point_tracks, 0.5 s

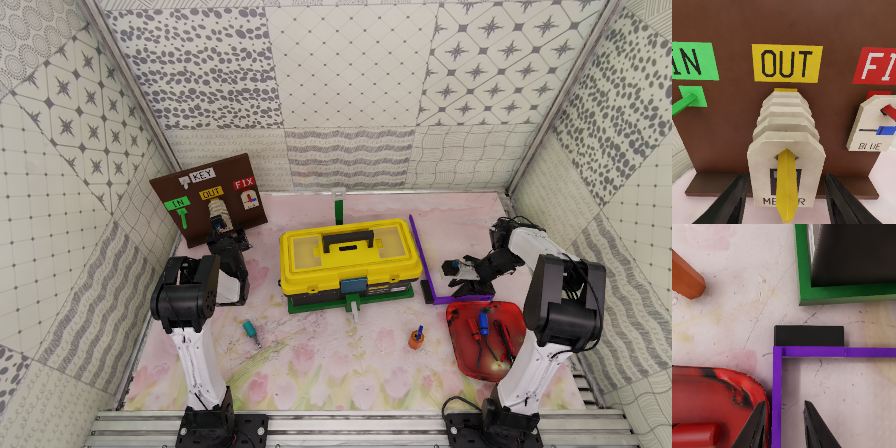R 325 178 911, -52 58 63, -8 -77 64, 28. L -335 11 1001, -40 -67 63, 91 -34 22, 57. Camera 895, -2 -62 -78
0: (491.0, 267.5, 0.835)
1: (458.0, 297.4, 0.895)
2: (452.5, 281.5, 0.926)
10: (232.3, 256.8, 0.925)
11: (236.7, 223.1, 1.009)
12: (211.3, 232.0, 0.992)

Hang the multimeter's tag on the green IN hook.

0: (491.0, 267.5, 0.835)
1: (458.0, 297.3, 0.895)
2: (452.5, 281.7, 0.926)
10: (233.1, 257.8, 0.938)
11: (237.9, 225.6, 1.026)
12: (212.6, 234.2, 1.008)
